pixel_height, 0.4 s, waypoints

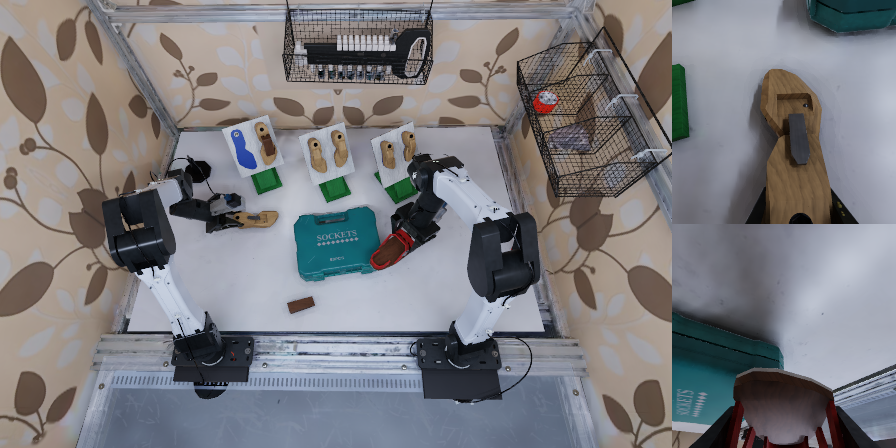R 159 836 388, -28 93 -23, 62 -1 -79, 61. L -309 905 496, 69 71 14, 13 8 -99, 34. Camera 947, -2 88 47, 100 2 0

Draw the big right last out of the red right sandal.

R404241111500500500459 L242225036492500496466
